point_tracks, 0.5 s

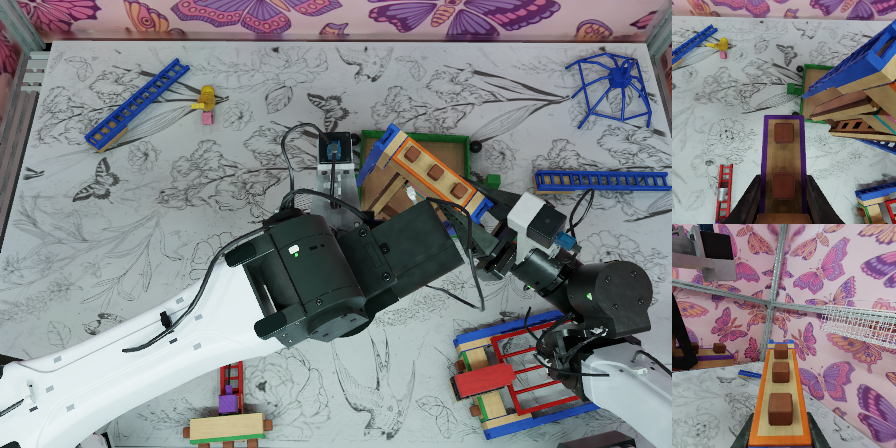R 134 -31 655, -78 -62 2, 62 -77 14, 31. L -3 2 633, -4 -32 95, 100 -3 3, 31. Camera 866, 0 -40 -92
0: (540.8, 263.5, 0.653)
1: (442.5, 213.9, 0.651)
2: (469.6, 178.8, 0.658)
10: (337.2, 269.1, 0.520)
11: (356.4, 225.3, 0.634)
12: (309.1, 226.6, 0.633)

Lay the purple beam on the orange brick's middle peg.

0: (534.8, 286.0, 0.661)
1: (433.6, 251.0, 0.662)
2: (439.9, 235.2, 0.667)
10: (328.0, 269.0, 0.498)
11: (335.6, 219.2, 0.610)
12: (316.3, 220.0, 0.610)
